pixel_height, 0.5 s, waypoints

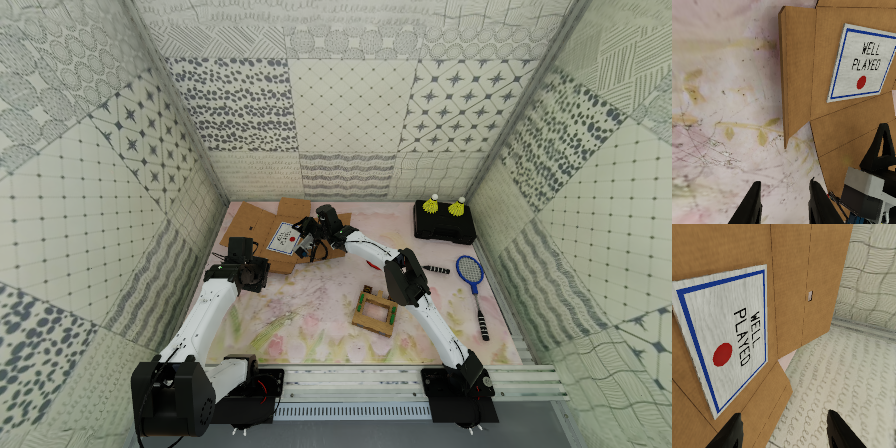R -146 759 589, -81 45 39, -46 -89 7, 52. L -233 728 386, 12 86 50, 18 -51 84, 29. Camera 859, 0 77 63, 100 0 0

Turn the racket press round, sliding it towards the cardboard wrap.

R310218160494508500501 L265273131500500500501
